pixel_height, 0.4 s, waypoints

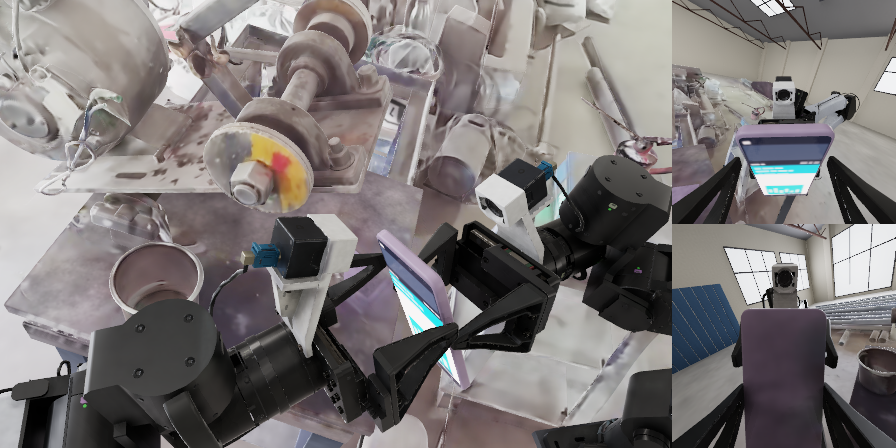R 113 349 217, -87 -5 -49, -48 26 83, 76. L 83 324 209, 86 -11 50, 47 -25 -85, 93. Camera 666, 6 75 66, 100 -8 0

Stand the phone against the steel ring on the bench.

R433308316500500499485 L415285352499499498501
